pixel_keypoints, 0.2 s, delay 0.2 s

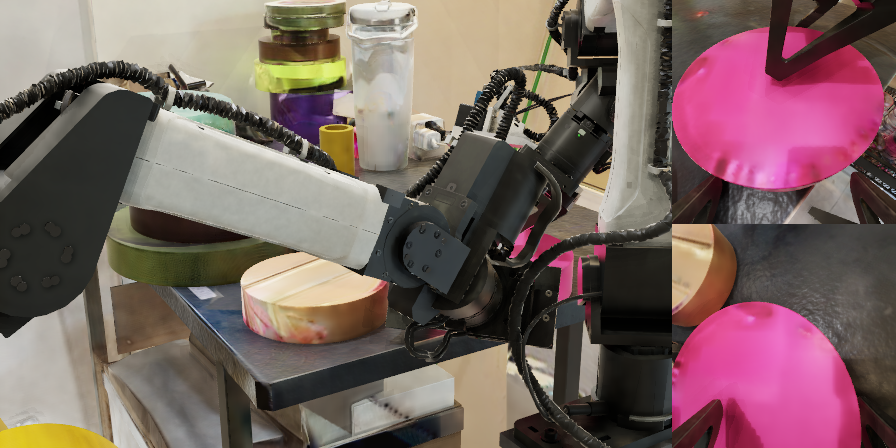R 166 11 930, -61 77 19, 30 1 95, 93. L 130 76 829, 27 22 94, 95 10 -30, 94. Camera 350, -3 -95 -32

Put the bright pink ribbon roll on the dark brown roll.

R738379500654518498669517502 L627584498708622500582601498
